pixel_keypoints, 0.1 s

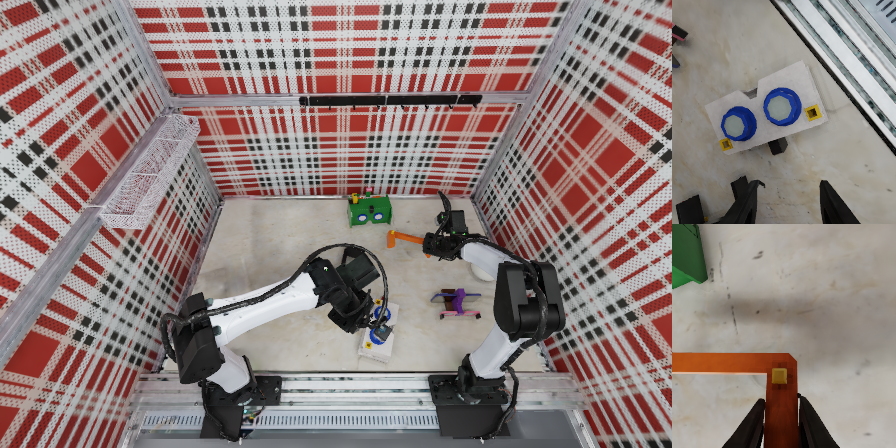R 330 81 972, -10 11 99, 97 24 7, 21. L 66 253 720, 38 62 69, -62 72 -30, 45. Camera 885, 0 -63 -77

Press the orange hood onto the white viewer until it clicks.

R602535441573542433580546438 L490609496517648481523617483
